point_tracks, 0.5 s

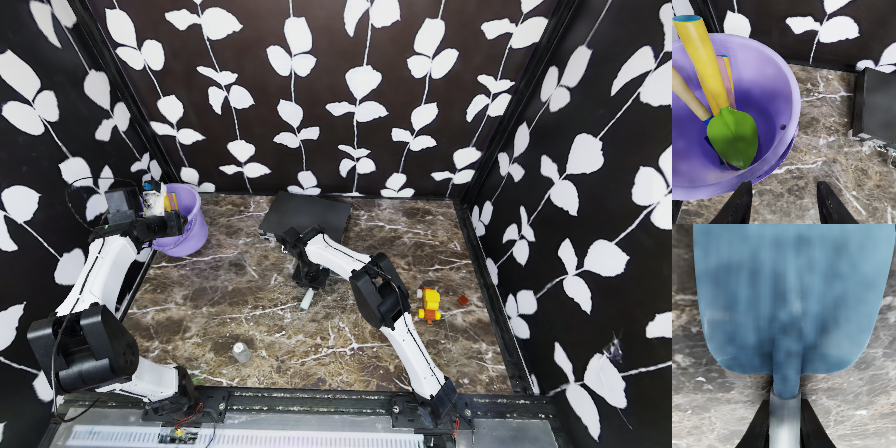R -75 205 951, -1 65 76, 96 21 -16, 20. L -456 -9 847, 2 -15 99, 99 -10 -4, 47. Camera 875, 2 -64 -77
0: (310.5, 268.3, 0.859)
1: (306.4, 286.8, 0.954)
2: (318.4, 290.0, 0.947)
10: (148.5, 227.9, 0.729)
11: (187.2, 219.9, 0.846)
12: (164.3, 222.1, 0.849)

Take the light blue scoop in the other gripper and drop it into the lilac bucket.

0: (310.9, 262.7, 0.834)
1: (309.7, 283.6, 0.926)
2: (315.8, 285.2, 0.923)
10: (169.5, 259.2, 0.680)
11: (221.6, 237.0, 0.752)
12: (200.9, 225.6, 0.776)
